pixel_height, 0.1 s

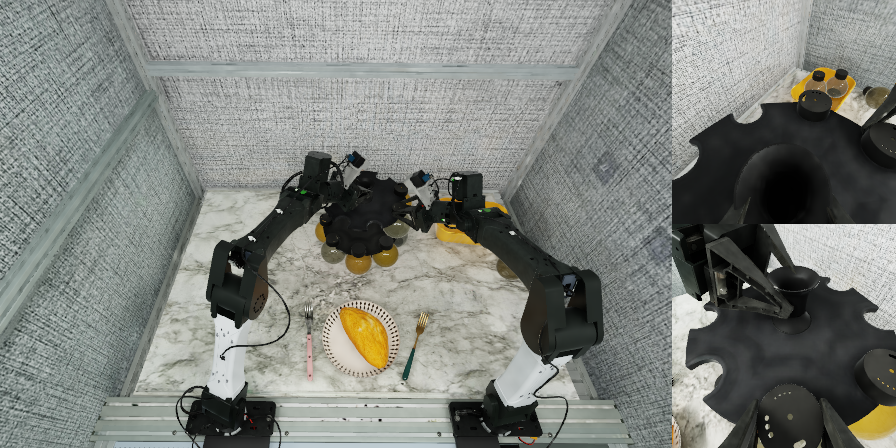R 178 648 582, -76 43 48, 54 2 84, 41. L 81 637 645, 80 38 47, 52 -2 -86, 38. Camera 888, 0 77 63, 100 0 0

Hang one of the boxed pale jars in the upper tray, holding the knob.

R401209240500500500494 L364190248498500501494
